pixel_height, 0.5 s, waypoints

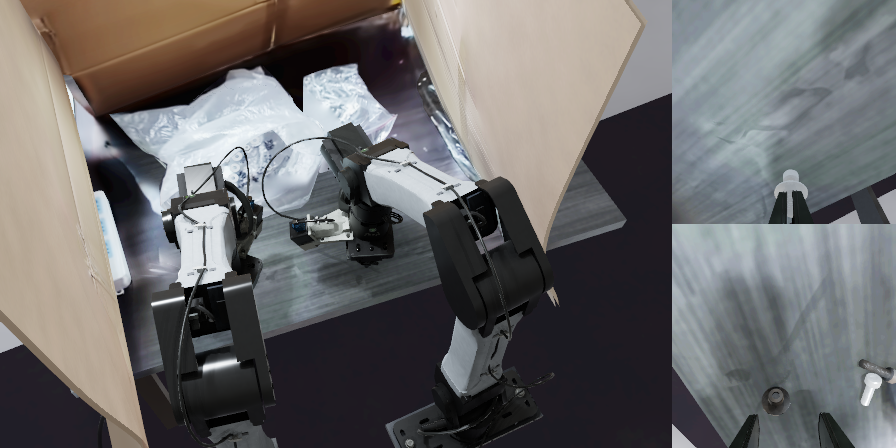R 43 1008 541, -2 100 6, -8 -6 100, 36. L -164 999 464, -2 100 6, 94 4 -35, 5. Camera 1048, 0 86 50, 100 0 0

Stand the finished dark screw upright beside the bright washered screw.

R366254030496500500499 L230298035495500498495
